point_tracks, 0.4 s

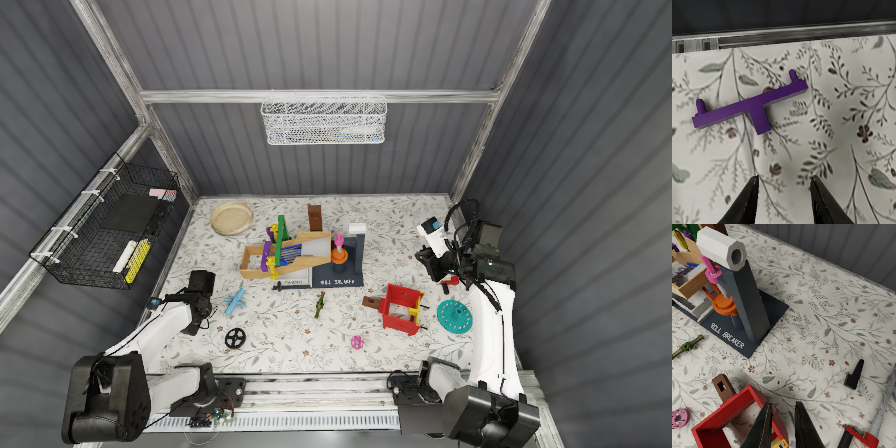R 232 85 751, -44 -8 89, 81 -46 36, 16. L -461 292 851, -57 38 72, 16 -81 56, 35. Camera 894, -1 -63 -78
0: (457.8, 264.1, 0.644)
1: (416.4, 258.2, 0.745)
2: (425.6, 251.7, 0.758)
10: (194.8, 312.6, 0.764)
11: (190.9, 309.6, 0.866)
12: (182.6, 327.5, 0.836)

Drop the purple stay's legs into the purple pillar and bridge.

0: (457.8, 264.0, 0.644)
1: (416.4, 258.2, 0.745)
2: (425.4, 251.8, 0.757)
10: (187.8, 307.5, 0.767)
11: (183.8, 310.8, 0.863)
12: (178.0, 329.2, 0.830)
